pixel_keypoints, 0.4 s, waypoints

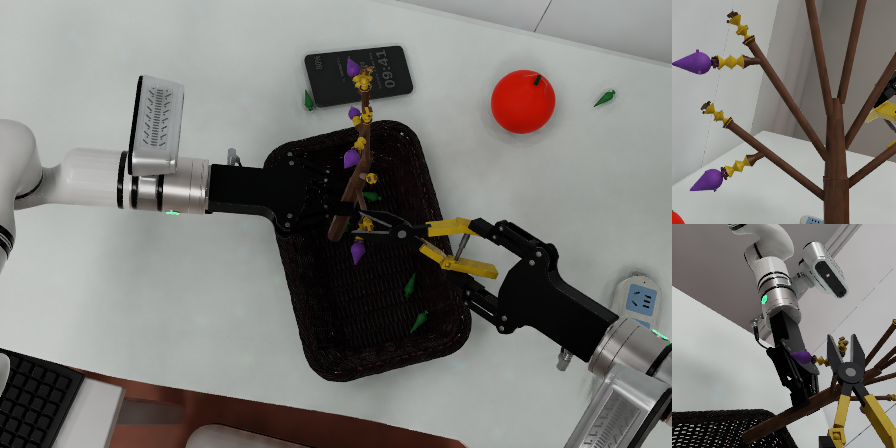R 127 29 726, -72 -50 48, 30 -85 -44, 48. L 6 -26 815, 98 8 16, -1 90 -43, 15. Camera 1005, 0 -24 -97

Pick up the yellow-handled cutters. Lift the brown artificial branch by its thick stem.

R759640562643558552670483545 L389452499505493501506466491
